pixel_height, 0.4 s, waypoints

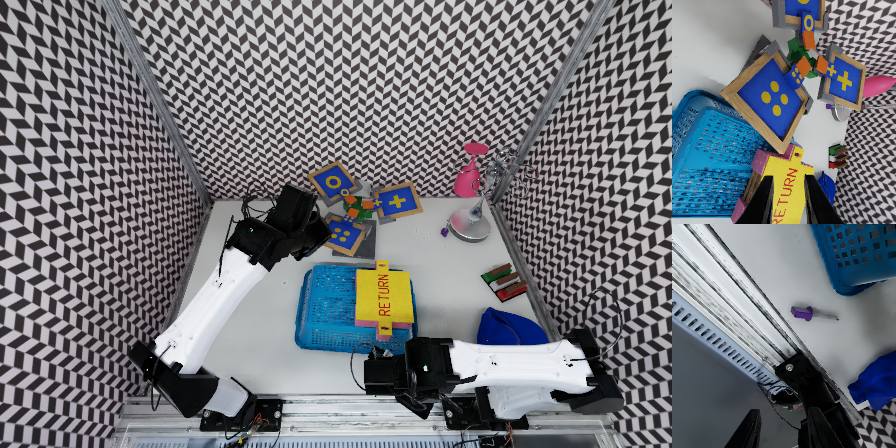R 174 739 133, 18 98 7, 55 -16 82, 34. L -39 584 437, 37 73 58, 74 -61 29, 24. Camera 905, -1 78 63, 100 1 0

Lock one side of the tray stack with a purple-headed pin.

R425397138493439489500 L323235321500500500499
